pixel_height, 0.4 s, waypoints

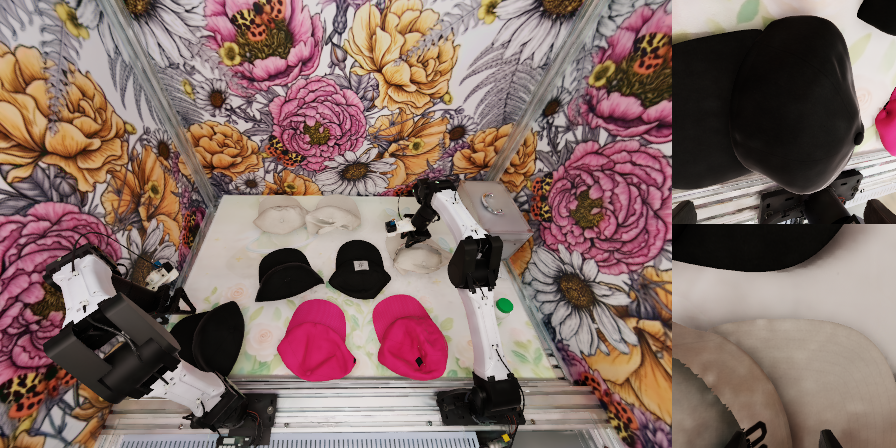R 253 743 548, -26 96 -5, -19 0 98, 39. L -399 647 243, 39 92 2, 91 -39 15, 86. Camera 795, 0 76 64, 100 0 0

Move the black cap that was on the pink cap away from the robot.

R406237064506499501501 L177315148501500500501
